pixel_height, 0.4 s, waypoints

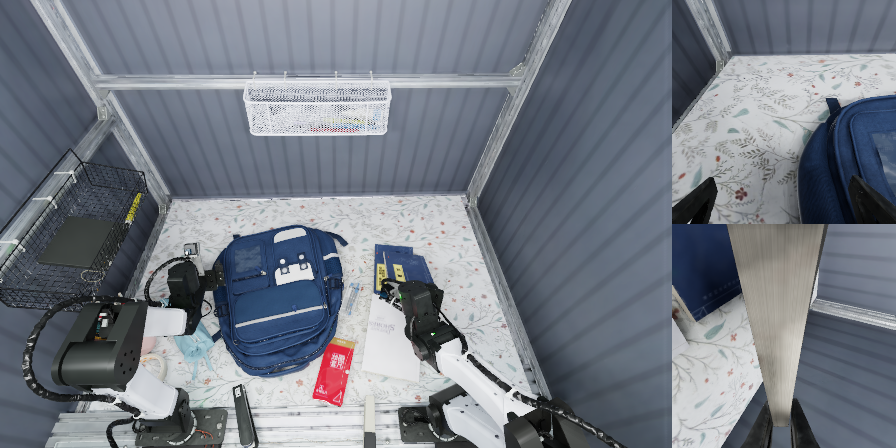R 238 775 407, 39 47 79, 11 -87 47, 10. L -411 816 511, -21 41 89, 98 11 18, 93. Camera 903, -1 78 63, 100 1 0

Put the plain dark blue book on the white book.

R419345135496504491490 L201265087
